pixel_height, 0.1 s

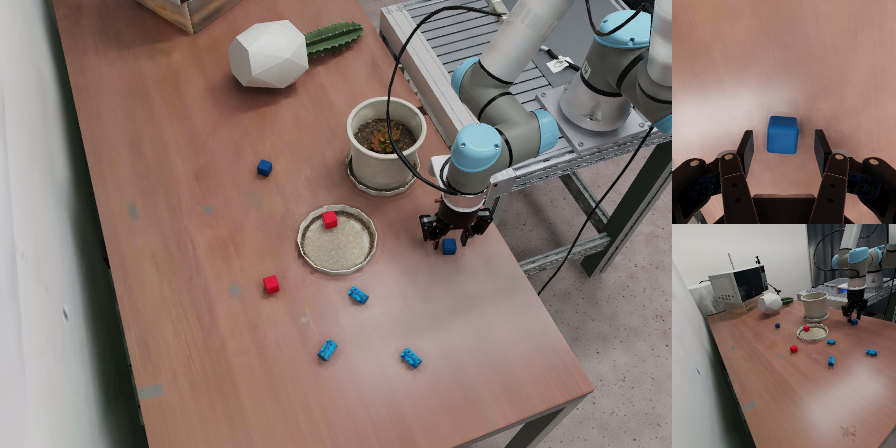R 231 1124 685, 0 100 0, -99 0 -12, 55. Camera 1153, 0 84 54, 100 0 0

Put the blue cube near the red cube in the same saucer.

R449244019500500500501
